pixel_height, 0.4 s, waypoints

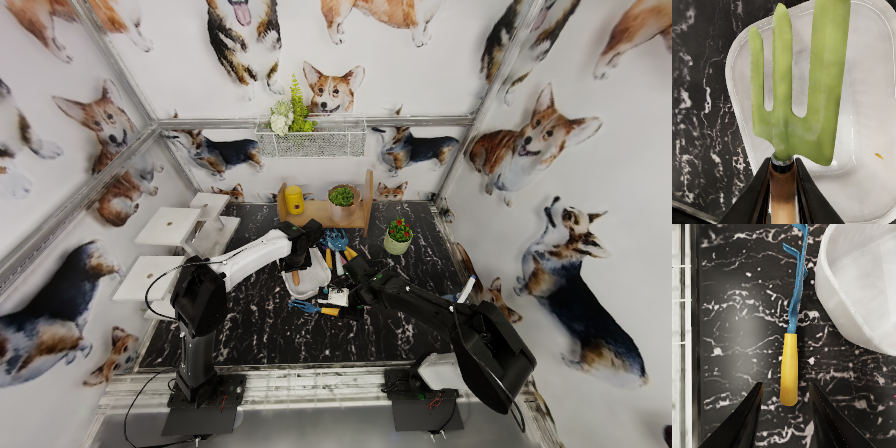R 17 722 251, -48 88 2, 7 2 100, 48. L -148 695 389, -21 96 21, 95 15 27, 22. Camera 790, 0 76 65, 100 0 0

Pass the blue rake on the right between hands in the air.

R340312023502501503501 L296274047500500500478
